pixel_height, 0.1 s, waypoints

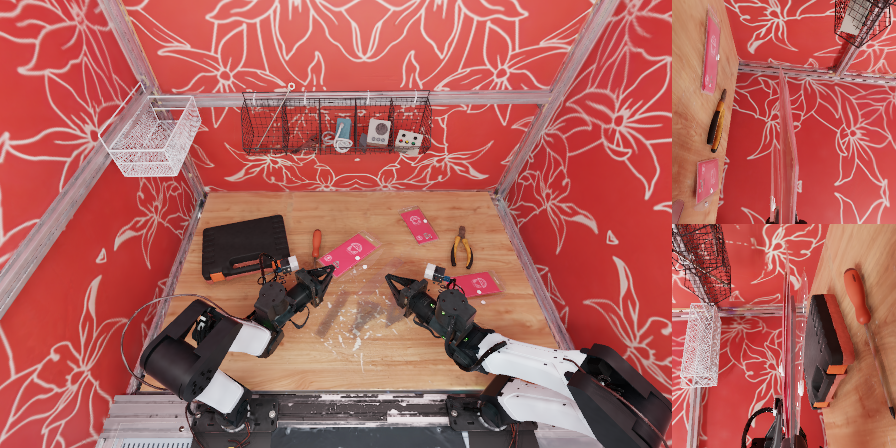R 134 705 403, -63 12 76, 8 99 -9, 1. L -21 716 435, 72 1 70, -6 -100 7, 9. Camera 875, -1 77 64, 100 1 0

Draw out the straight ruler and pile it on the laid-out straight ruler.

R391278172501501501501 L330271159499500500496
